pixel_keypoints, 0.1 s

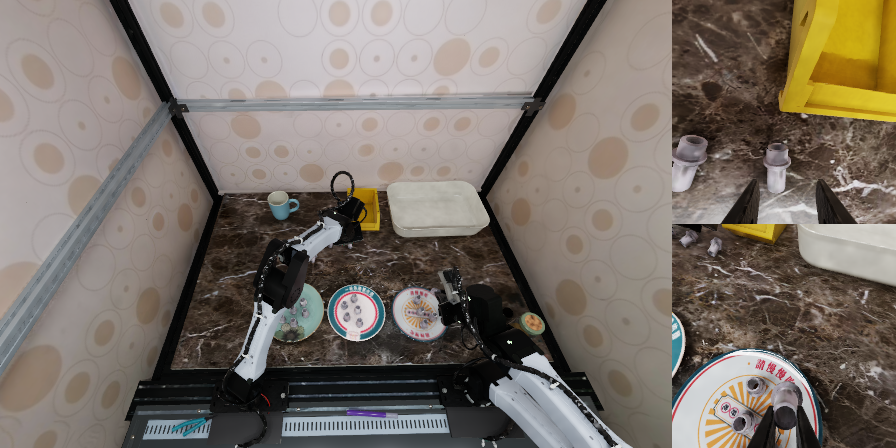R 303 205 811, -24 -22 95, 94 -31 16, 14. L 50 47 1012, 17 19 97, 97 -22 -13, 37. Camera 877, 0 -62 -78

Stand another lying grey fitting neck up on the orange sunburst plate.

R629637516598614517605610516 L512512507523514510505518508
